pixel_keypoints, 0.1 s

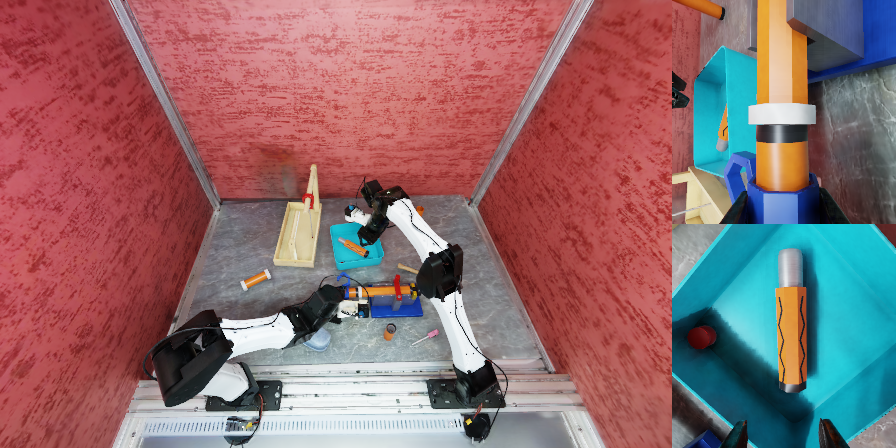R 108 55 967, -23 54 81, 58 -59 56, 42. L 23 223 857, 46 -15 87, 3 99 16, 37. Camera 888, 0 -64 -77

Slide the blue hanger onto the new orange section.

R542495500525532497535514503 L490630501508609498509601505
